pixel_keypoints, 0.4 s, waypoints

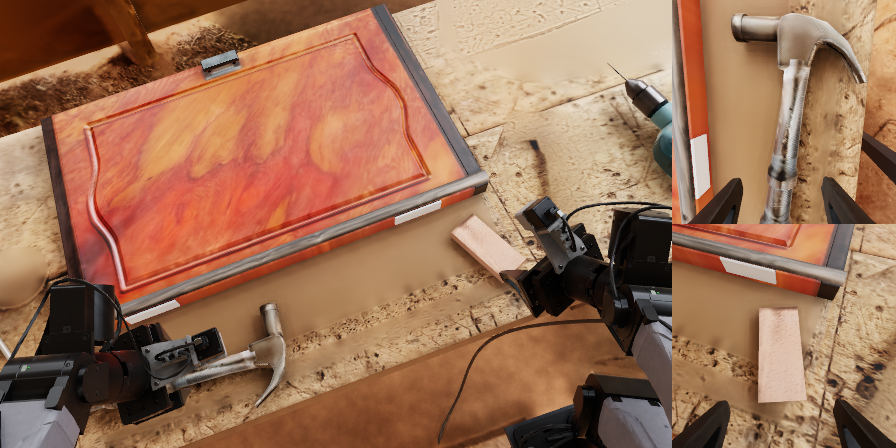R 271 50 833, -41 -18 89, 78 -58 24, 77. L -212 192 775, 30 16 94, 36 89 -27, 58. Camera 858, -7 -43 -90

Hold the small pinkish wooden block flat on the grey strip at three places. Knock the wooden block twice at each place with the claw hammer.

R757585501663579497707519497 L288726505354762501344679501
